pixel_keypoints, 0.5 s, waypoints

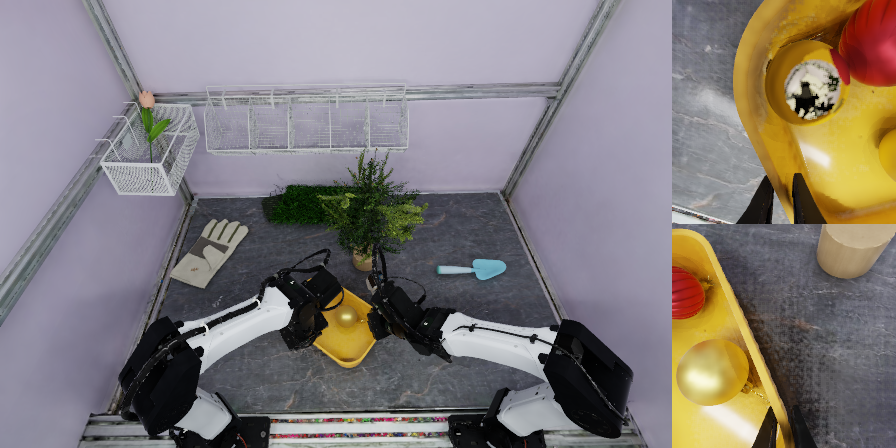R 99 229 868, -33 7 94, 90 -28 34, 12. L -74 275 828, 1 55 84, 84 -46 29, 14. Camera 879, -1 -64 -77

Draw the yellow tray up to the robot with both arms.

R581636507542643481546633486 L492690436500704443484721435
